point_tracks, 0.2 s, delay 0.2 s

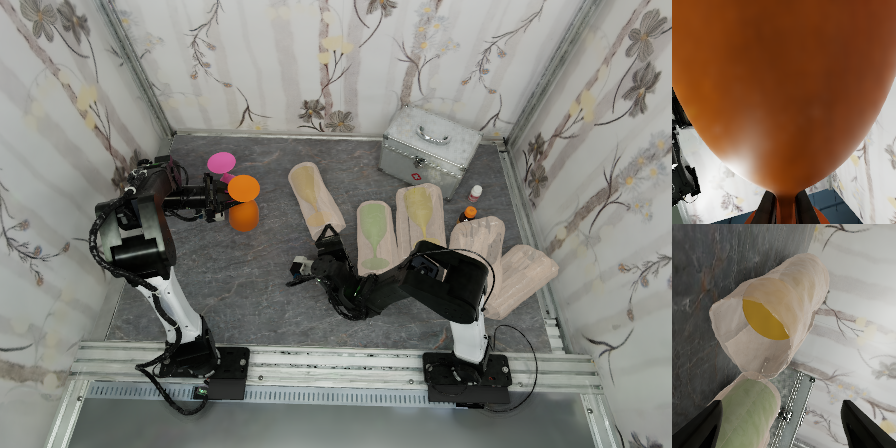R -7 39 989, -9 -67 74, -29 -69 -66, 78. L -232 -68 947, 94 -6 34, -19 -90 39, 14. Camera 951, 1 -53 -85
0: (337.7, 274.6, 0.901)
1: (338.8, 251.1, 1.022)
2: (327.7, 226.2, 0.957)
10: (191.0, 198.1, 0.907)
11: (241.9, 190.6, 0.954)
12: (243.2, 202.5, 0.940)

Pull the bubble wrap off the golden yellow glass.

0: (334.9, 270.8, 0.914)
1: (333.0, 248.2, 1.035)
2: (321.9, 223.9, 0.969)
10: (191.5, 201.7, 0.921)
11: (241.7, 193.3, 0.958)
12: (242.8, 199.6, 0.948)
